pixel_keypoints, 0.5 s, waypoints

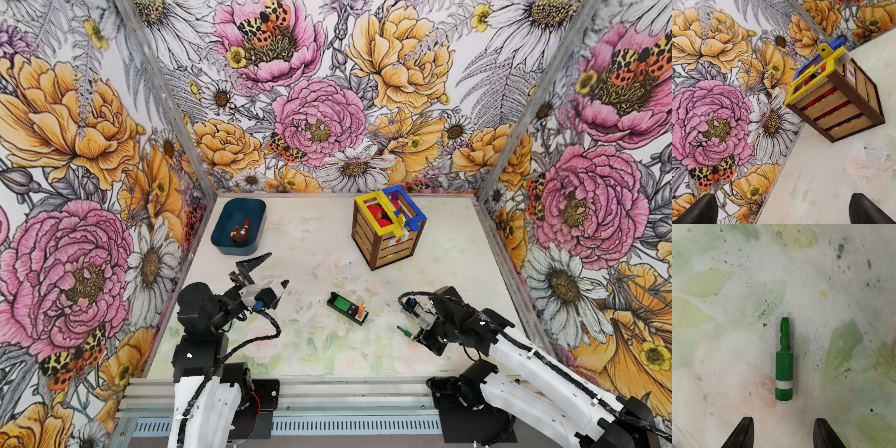R 241 313 809, -32 40 86, 62 -60 51, 36. L -142 108 670, 68 -53 50, 46 85 27, 77. Camera 879, 1 -64 -77

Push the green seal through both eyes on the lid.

R600663561571678554580656552 L396619500449590498430545501
